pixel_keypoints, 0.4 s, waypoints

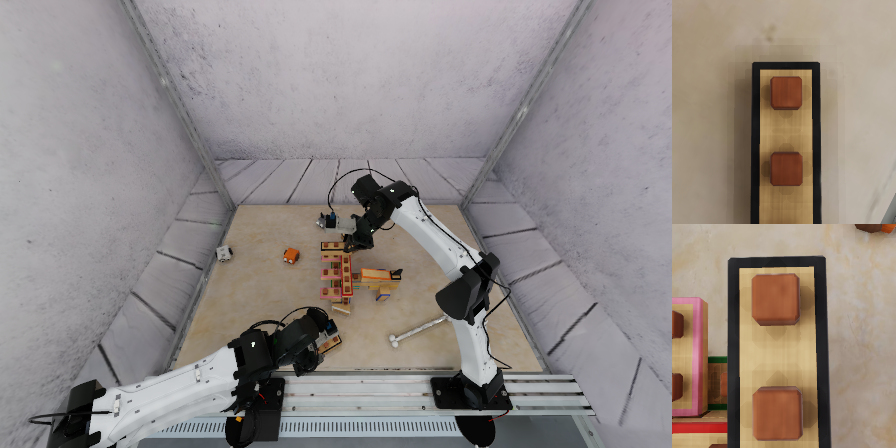R 34 67 684, -50 58 65, -1 -75 66, 31. L -56 353 629, 44 39 81, 48 66 -58, 57. Camera 784, 0 -65 -76

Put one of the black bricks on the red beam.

R533499504511535521510528491 L456688500488706496474662504
